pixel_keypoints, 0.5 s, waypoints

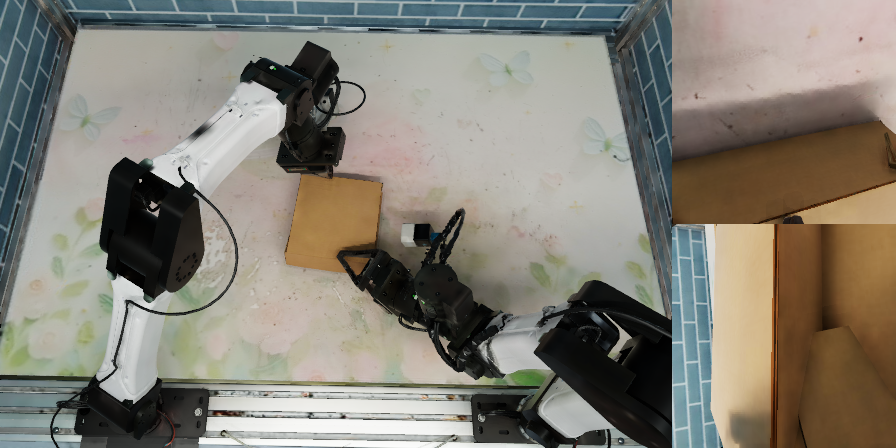R 32 70 819, -74 -37 57, 41 43 81, 81. L -13 -89 858, 33 39 86, 94 0 -35, 0. Camera 839, 0 -36 -93

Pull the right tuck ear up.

R580613500506545497531580502 L467370513498425511488426511
